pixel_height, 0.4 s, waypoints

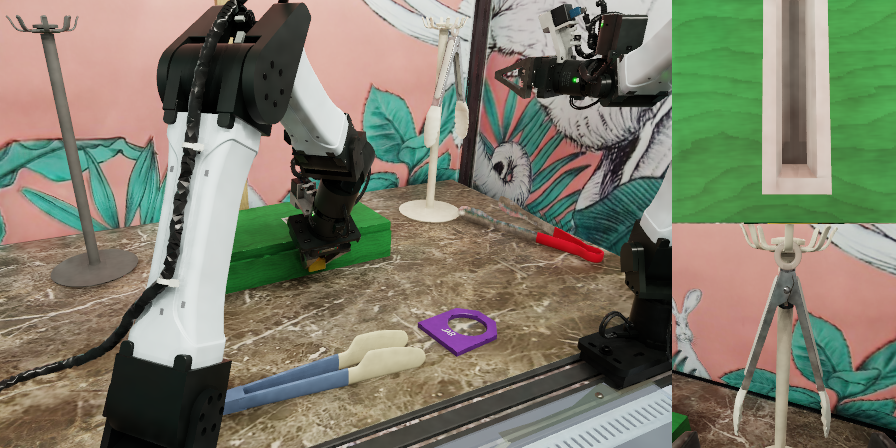R 327 90 939, -67 0 74, 74 0 67, 79. L -37 371 737, -23 86 45, 89 0 45, 30. Camera 410, 0 38 92, 100 0 0

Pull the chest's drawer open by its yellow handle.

R514073321500500500499 L318263038500501498470
